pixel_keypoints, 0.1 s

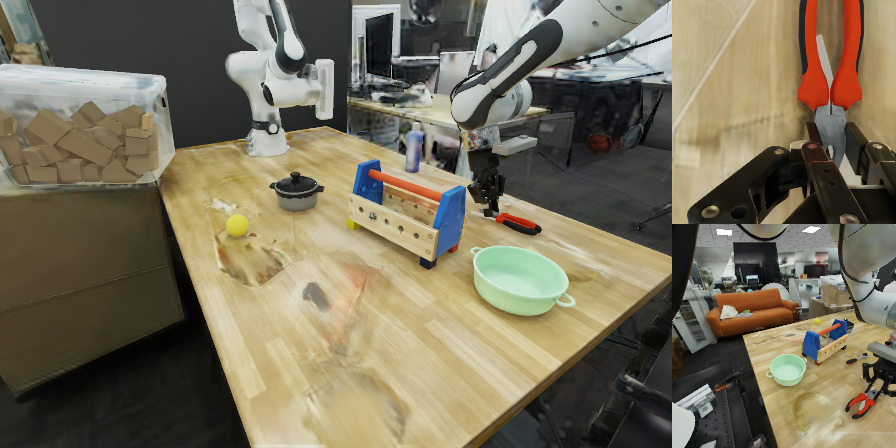R 418 -36 887, 22 96 18, -82 29 -49, 24. Camera 426, -1 -87 -49

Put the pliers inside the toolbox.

R649413495658477489653480502
